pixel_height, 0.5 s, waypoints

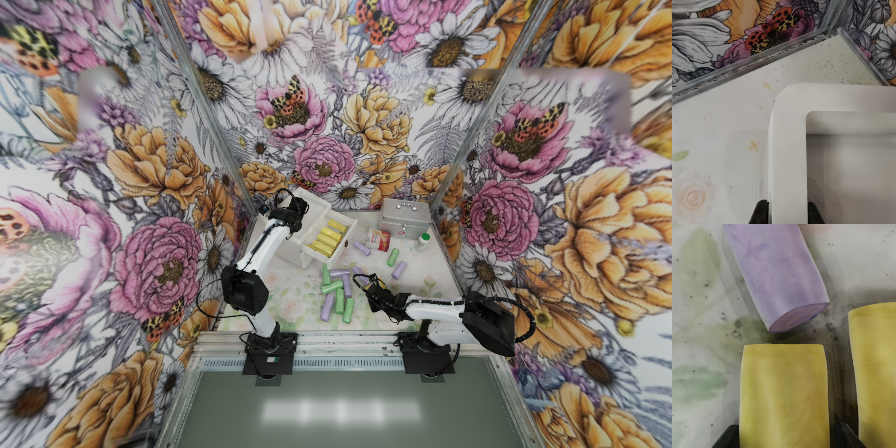R 186 886 312, -14 84 52, 95 -4 32, 52. L -257 638 515, -59 68 44, 50 -12 86, 17. Camera 901, 1 76 65, 100 -1 0

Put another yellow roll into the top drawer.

R372296010501498505497 L276229263500500500486
